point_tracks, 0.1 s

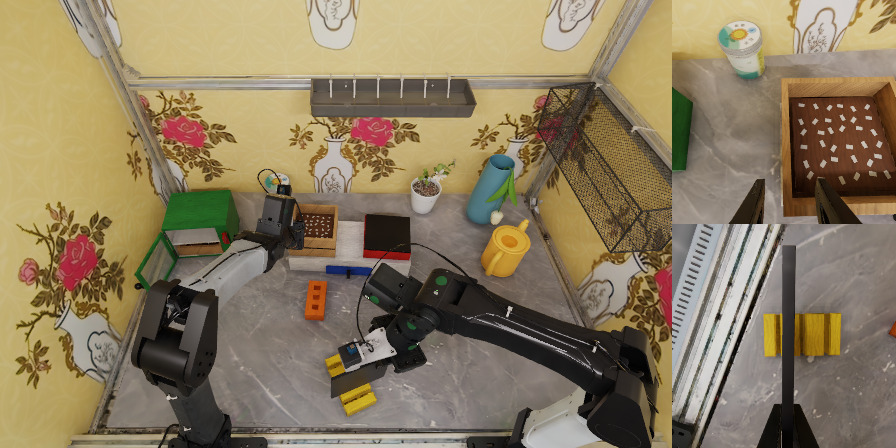R 84 263 721, -31 69 65, -38 -72 58, 6. L -120 13 956, 6 -14 99, 100 7 -5, 34. Camera 894, 0 -65 -76
0: (407.1, 329.2, 0.643)
1: (383.0, 367.3, 0.714)
2: (377.0, 354.7, 0.729)
10: (278.8, 237.5, 0.837)
11: (299.3, 229.7, 0.954)
12: (278.4, 228.3, 0.957)

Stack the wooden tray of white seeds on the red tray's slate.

0: (407.5, 334.4, 0.646)
1: (383.0, 372.8, 0.715)
2: (378.2, 363.1, 0.727)
10: (278.9, 237.4, 0.835)
11: (299.3, 229.5, 0.952)
12: (278.6, 228.1, 0.955)
